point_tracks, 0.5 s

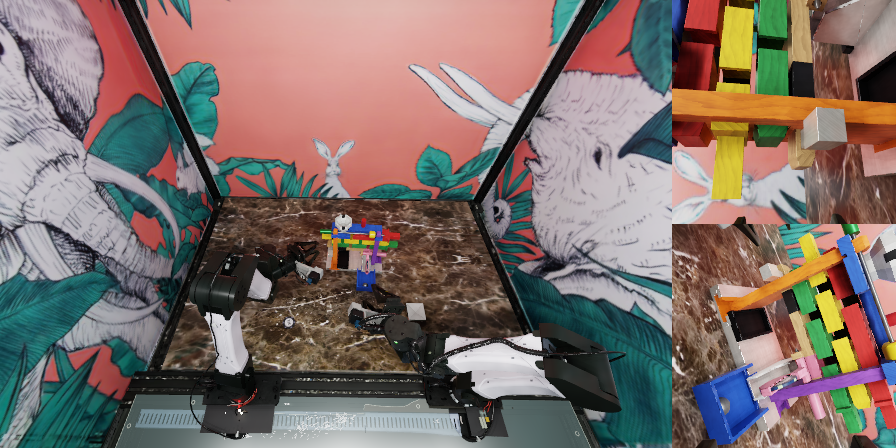R 102 209 780, -38 -51 77, 37 -85 -37, 60. L -72 87 930, 77 -39 51, -3 77 64, 39. Camera 874, 1 -64 -77
0: (394.3, 330.8, 0.688)
1: (365.7, 307.1, 0.795)
2: (377.4, 286.2, 0.765)
10: (284.6, 265.8, 0.869)
11: (315.1, 255.4, 0.949)
12: (314.8, 243.2, 0.912)

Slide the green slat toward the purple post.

0: (394.4, 330.8, 0.687)
1: (365.6, 307.1, 0.795)
2: (377.5, 286.1, 0.765)
10: (268.3, 270.3, 0.819)
11: (302.6, 260.4, 0.903)
12: (301.3, 243.9, 0.849)
